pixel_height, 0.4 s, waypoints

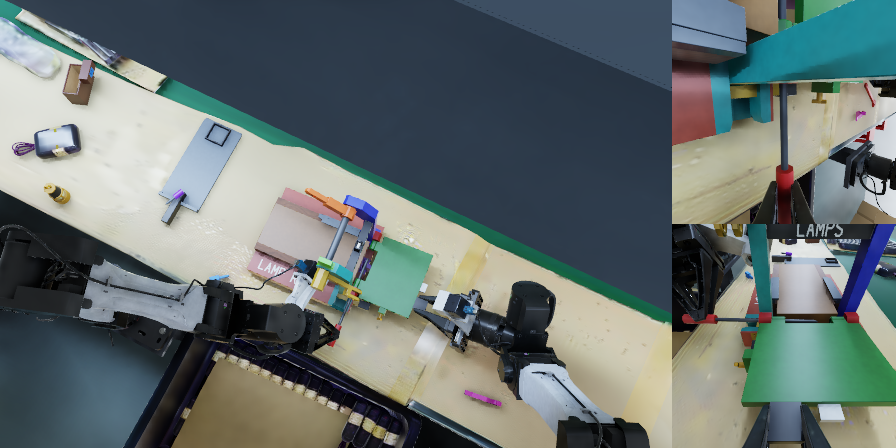R 155 990 130, -86 35 38, 40 0 92, 22. L -9 997 83, 73 69 -5, 65 -71 -27, 11. Camera 1053, 0 96 27, 100 0 0

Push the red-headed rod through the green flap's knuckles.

R423306063500500500478 L334330053504499501489
